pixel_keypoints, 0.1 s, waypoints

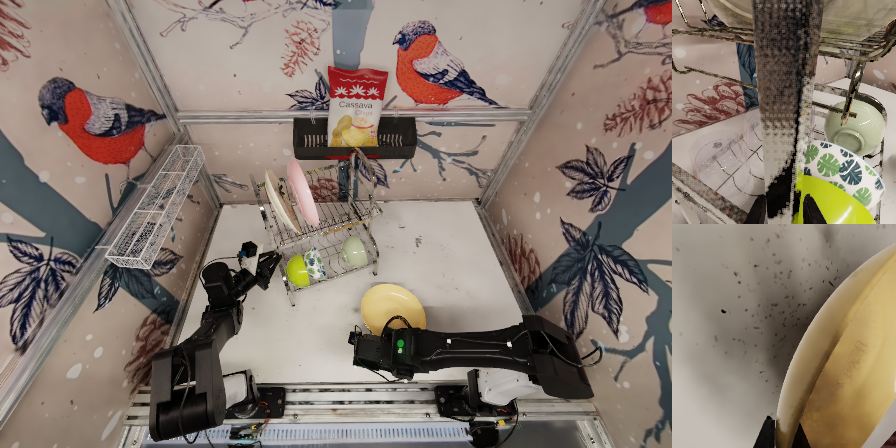R 152 333 783, 8 19 98, 26 -95 16, 6. L -180 95 828, 62 -53 57, 78 47 -42, 21. Camera 898, -1 -64 -77

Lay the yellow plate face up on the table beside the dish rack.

R564693509561677509562668506 L407587499442550503438545492
